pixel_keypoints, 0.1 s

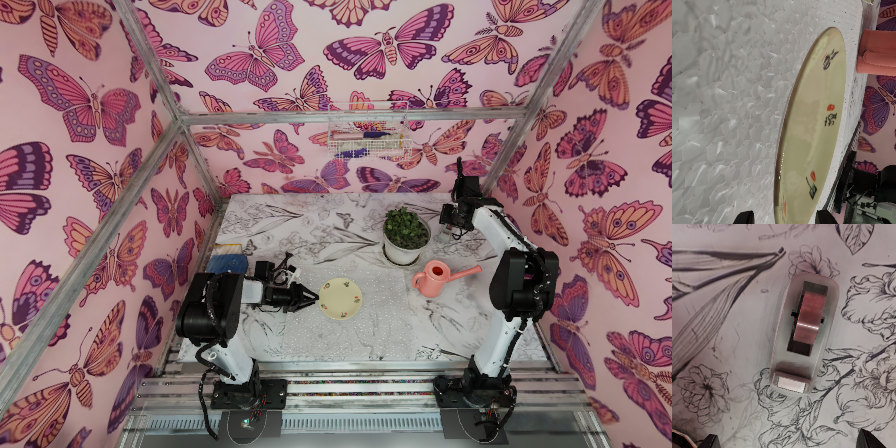R 409 -13 971, 18 13 97, 94 26 -21, 61. L -74 247 913, 89 18 43, 44 -62 -65, 27. Camera 895, -1 -63 -78

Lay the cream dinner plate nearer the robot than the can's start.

R623478515611482512630494505 L442608500479608504476616497
